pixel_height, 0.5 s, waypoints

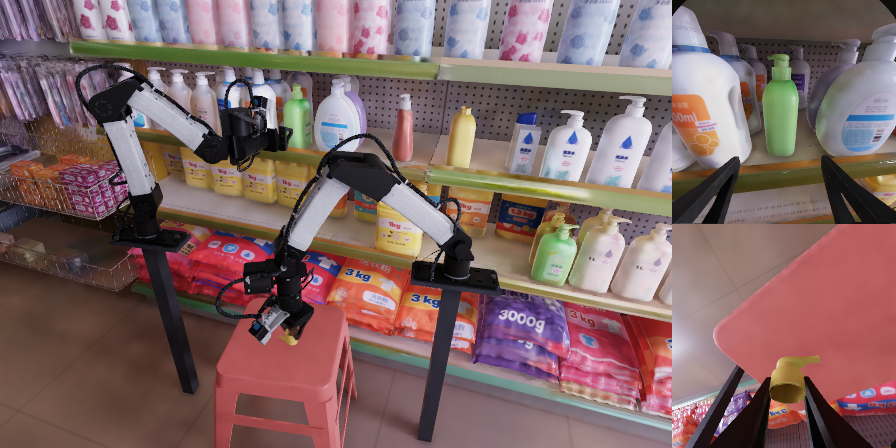R -107 752 739, 0 100 0, -73 0 68, 33. L -172 369 1165, 42 0 91, 91 -1 -42, 85. Camera 774, 0 51 86, 100 0 0

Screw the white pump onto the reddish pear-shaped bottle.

R294331024500501499493 L277130403500500500501
